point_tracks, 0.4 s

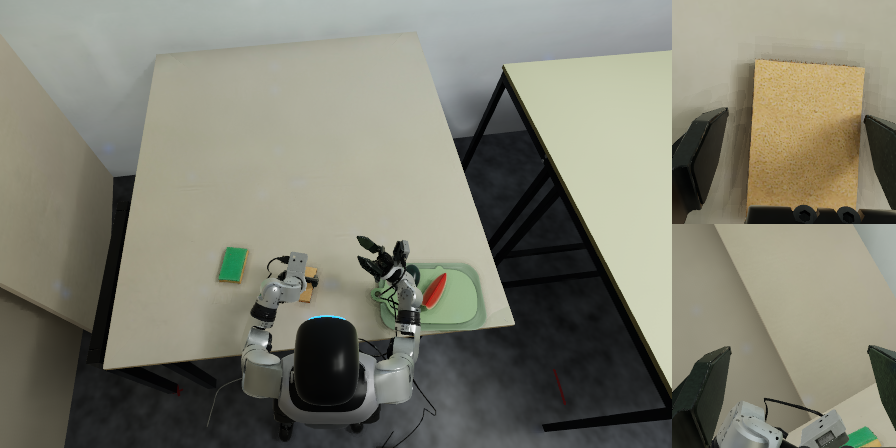R 64 64 1024, -73 -57 -37, 2 -56 83, 81. L -106 157 1202, 9 -11 99, 99 15 -7, 81. Camera 1154, 1 -50 -87
0: (392.3, 273.2, 1.068)
1: (361.3, 261.1, 0.982)
2: (360.1, 237.2, 1.066)
10: (293.4, 286.6, 1.083)
11: (317.5, 278.6, 1.198)
12: (284.9, 273.2, 1.206)

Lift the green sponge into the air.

0: (392.3, 273.2, 1.068)
1: (361.2, 261.1, 0.982)
2: (360.0, 237.2, 1.066)
10: (253.6, 285.8, 1.062)
11: (282.2, 275.7, 1.176)
12: (248.7, 270.9, 1.183)
